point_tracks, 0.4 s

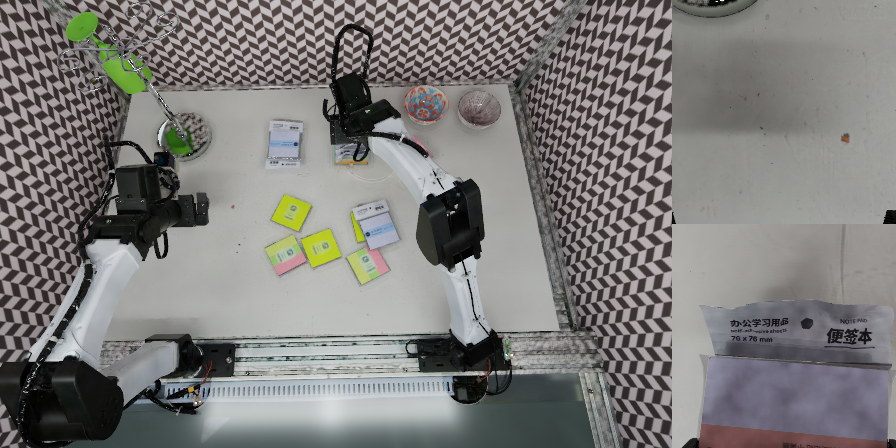R 45 -233 918, -3 -21 98, 100 -6 2, 77. L -334 -46 818, -1 -25 97, 100 -2 1, 94. Camera 891, 0 -34 -94
0: (358.8, 127.6, 0.800)
1: (334.7, 130.7, 0.917)
2: (373.9, 128.7, 0.919)
10: (159.9, 215.4, 0.701)
11: (210.3, 202.7, 0.818)
12: (158.4, 203.5, 0.817)

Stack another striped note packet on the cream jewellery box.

0: (358.6, 127.6, 0.800)
1: (331.2, 131.3, 0.917)
2: (377.3, 128.8, 0.919)
10: (160.0, 215.4, 0.702)
11: (210.4, 202.7, 0.818)
12: (158.3, 203.6, 0.817)
